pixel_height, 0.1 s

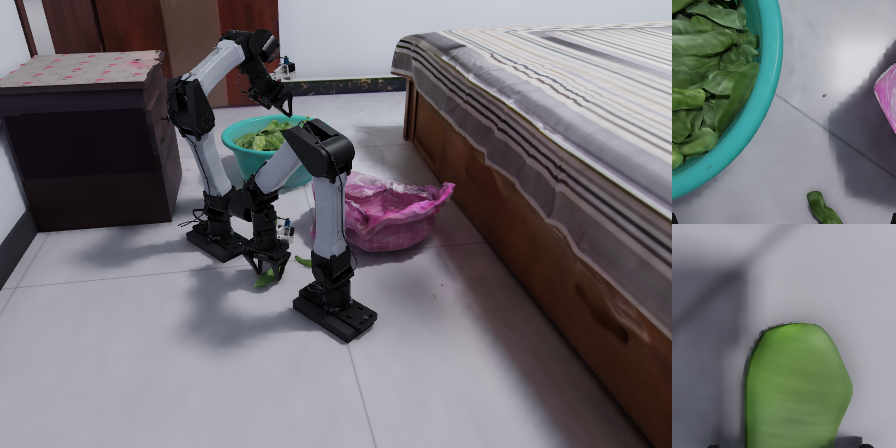R -176 780 1093, 1 100 -1, 88 -1 -47, 61. L -173 469 1498, 34 86 37, 71 2 -70, 95. Camera 797, 0 50 87, 100 0 0

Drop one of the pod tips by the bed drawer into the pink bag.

R278264047499497502494
